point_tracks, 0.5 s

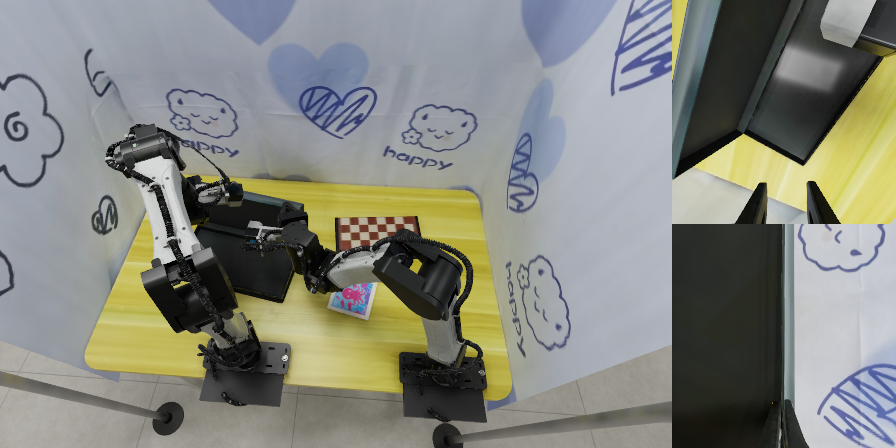R -125 -43 887, -32 -72 62, 7 -67 -74, 2. L -299 -17 792, 6 37 93, 22 90 -38, 26. Camera 889, 2 -55 -83
0: (298.6, 242.6, 0.813)
1: (286.5, 210.0, 0.895)
2: (286.2, 203.9, 0.879)
10: (178.2, 192.1, 0.681)
11: (204.2, 225.6, 0.783)
12: (202.5, 207.4, 0.801)

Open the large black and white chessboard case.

0: (309.5, 221.2, 0.841)
1: (295.7, 209.1, 0.947)
2: (296.2, 202.0, 0.940)
10: (172.9, 194.6, 0.676)
11: (203.2, 224.3, 0.783)
12: (199.9, 205.4, 0.798)
